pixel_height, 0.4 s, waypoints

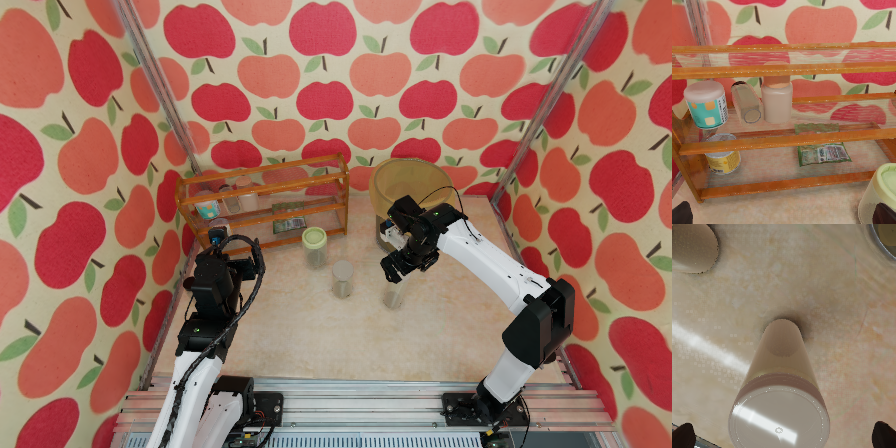R 183 691 433, -8 99 15, 84 -1 54, 96. L -243 584 432, -10 18 98, 99 0 10, 96. Camera 883, 0 76 65, 100 0 0

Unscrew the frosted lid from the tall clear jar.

R401271180502500502500 L236246298500500500500
